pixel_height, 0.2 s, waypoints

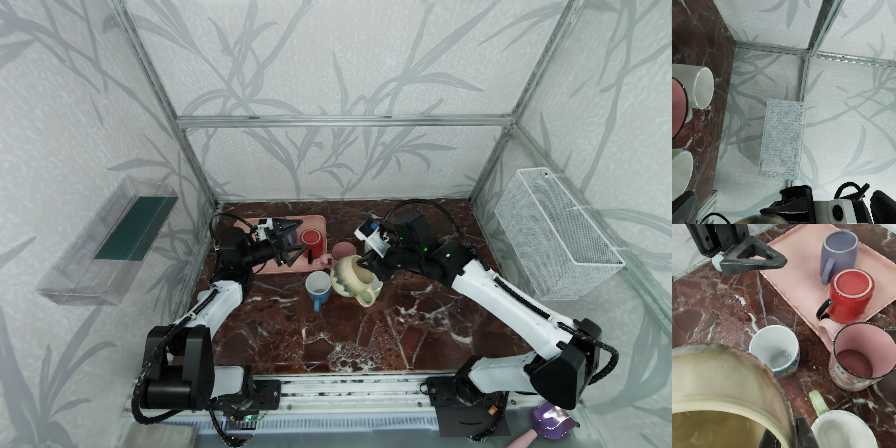R 69 630 394, -71 63 31, 51 15 84, 7. L -104 623 477, 86 5 51, -3 -99 14, 96. Camera 889, 0 77 64, 100 0 0

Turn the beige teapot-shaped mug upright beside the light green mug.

R359281196501504450493 L300238256499498502501
